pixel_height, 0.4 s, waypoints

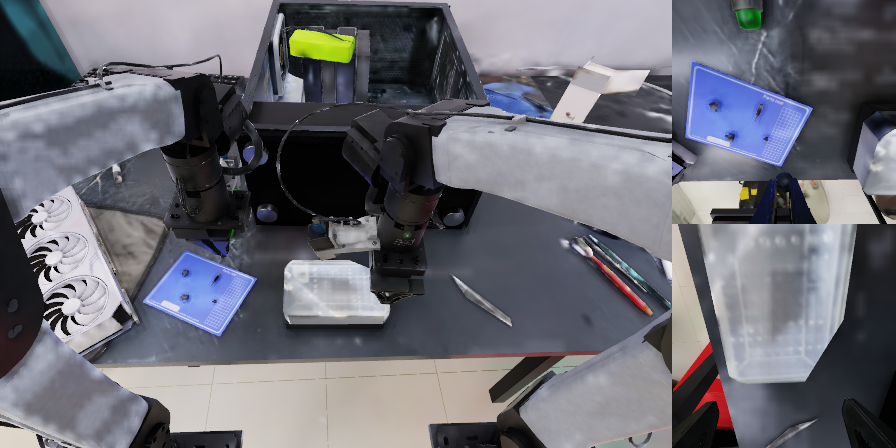R 76 464 293, -8 100 1, 2 -1 100, 87. L -165 453 326, -2 100 -2, 100 2 -1, 10. Camera 564, 1 77 63, 100 -1 0

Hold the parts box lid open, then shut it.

R382281081497498500501 L221256101495500498495
